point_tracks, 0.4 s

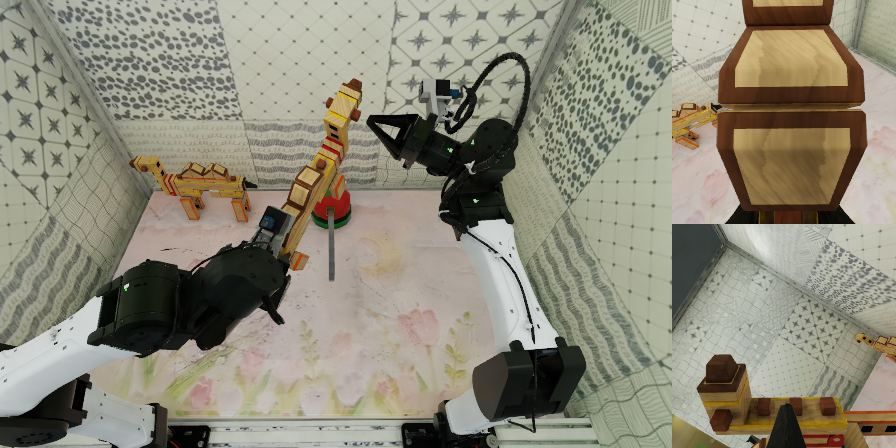R 63 -167 572, -89 -45 9, 4 13 99, 0. L -96 49 562, 28 -34 90, 89 45 -10, 31. Camera 869, 0 -63 -77
0: (440.6, 154.0, 0.561)
1: (374.5, 119.8, 0.562)
2: (373.6, 124.8, 0.582)
10: (237.2, 292.8, 0.455)
11: (290.4, 261.6, 0.560)
12: (262.9, 247.0, 0.565)

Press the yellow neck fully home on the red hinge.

0: (455.8, 168.4, 0.552)
1: (388.1, 134.7, 0.549)
2: (386.5, 139.0, 0.569)
10: (237.2, 292.8, 0.455)
11: (281.9, 257.1, 0.561)
12: (271.2, 251.5, 0.563)
